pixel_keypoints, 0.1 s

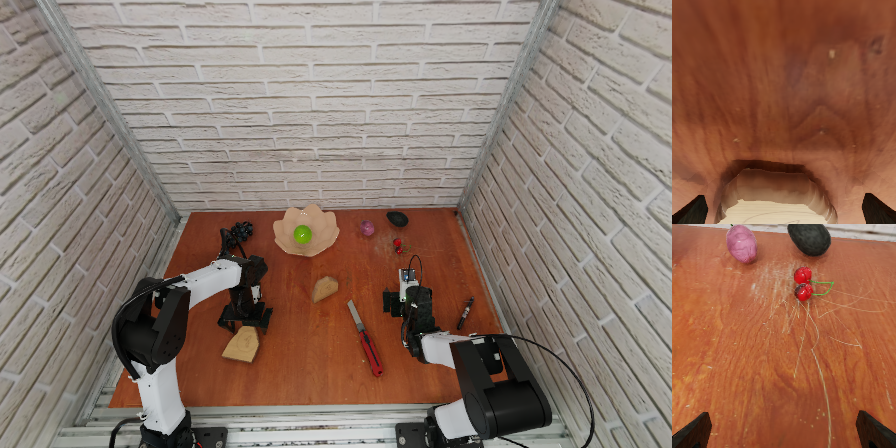R 204 202 892, -1 -32 95, 100 -8 -2, 91. L -258 316 862, -2 84 53, 100 4 -3, 92. Camera 870, -1 -67 -74

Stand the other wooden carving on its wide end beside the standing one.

R576633500547600500585596500 L407617506431662501394660501
